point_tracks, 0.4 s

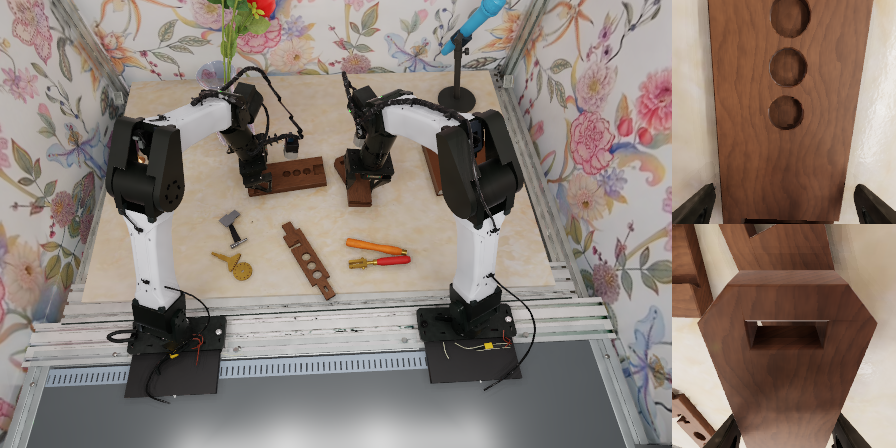R 57 -96 920, -22 50 84, 97 1 24, 56. L -179 -128 973, 23 44 87, 19 86 -48, 93. Camera 829, -1 -47 -88
0: (375.1, 150.7, 0.819)
1: (344.7, 183.4, 0.910)
2: (374.9, 184.6, 0.929)
10: (244.6, 144.4, 0.868)
11: (267.5, 191.8, 0.946)
12: (262.9, 156.4, 1.000)

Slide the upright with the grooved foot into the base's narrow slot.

0: (357.4, 154.8, 0.806)
1: (326.3, 180.5, 0.896)
2: (339.1, 179.8, 0.914)
10: (215.7, 143.6, 0.820)
11: (254.1, 189.9, 0.886)
12: (243.8, 157.5, 0.950)
